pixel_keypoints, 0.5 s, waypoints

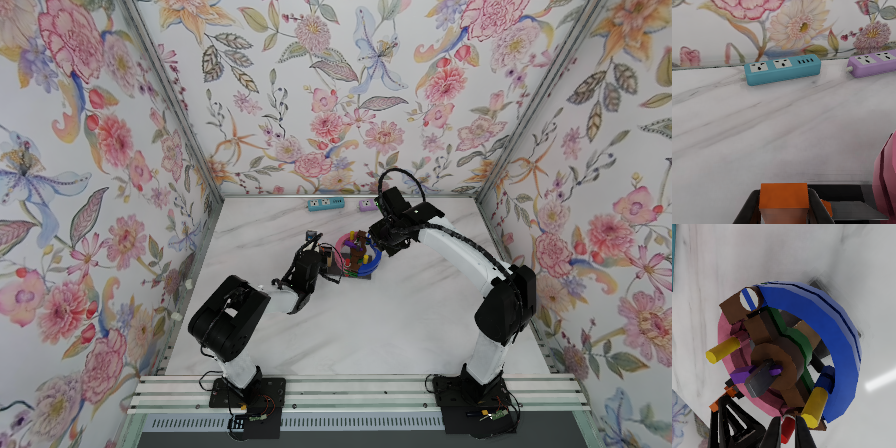R 124 60 862, -27 31 91, 55 82 -11, 8. L -70 81 945, 9 -51 85, 99 8 -6, 24. Camera 892, 0 -63 -77

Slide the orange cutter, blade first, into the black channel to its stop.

R558513500536521501543537499 L476571500485537501479535499
